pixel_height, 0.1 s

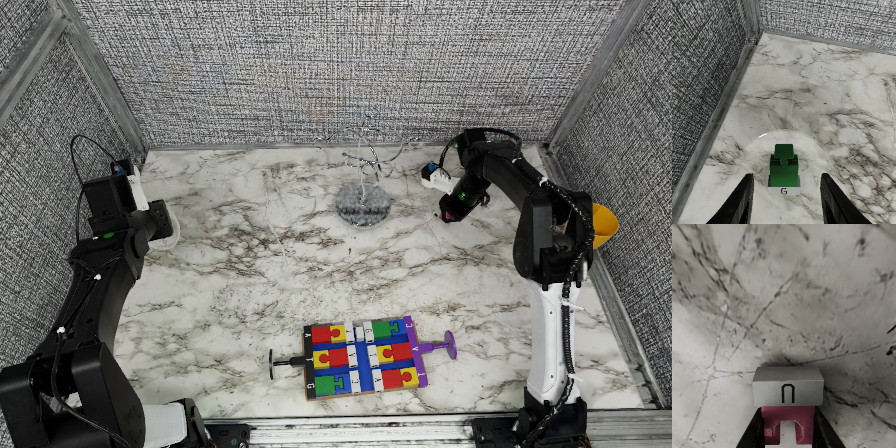R 281 826 594, -13 99 12, 71 1 71, 30. L -370 661 475, -21 65 73, 96 0 28, 45. Camera 844, 0 82 57, 100 0 0

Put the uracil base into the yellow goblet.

R458206054503505500470 L148214195500500500501
